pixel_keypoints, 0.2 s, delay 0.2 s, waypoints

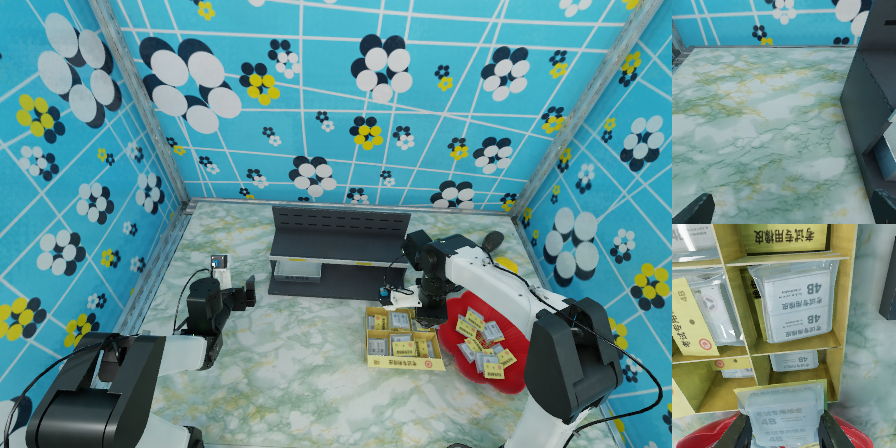R 215 223 766, 6 69 72, 14 -72 68, 38. L -266 142 825, 0 -41 91, 100 2 1, 93. Camera 797, 3 -67 -74

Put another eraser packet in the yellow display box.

R592597519585650523585621514 L383627500420582500377581500
